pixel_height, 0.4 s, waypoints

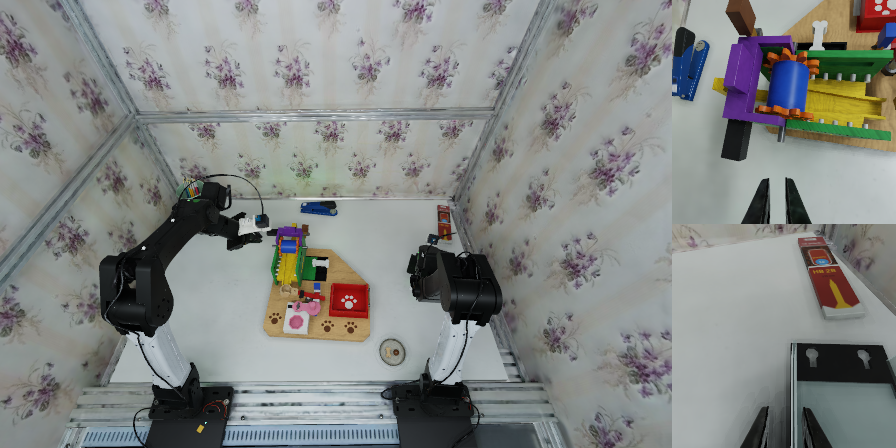R 310 859 561, 27 54 80, 95 0 -32, 22. L -242 721 541, 56 79 25, 11 23 -97, 11. Camera 887, 0 77 64, 100 0 0

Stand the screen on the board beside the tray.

R425256025502502498499 L258239166500500500499
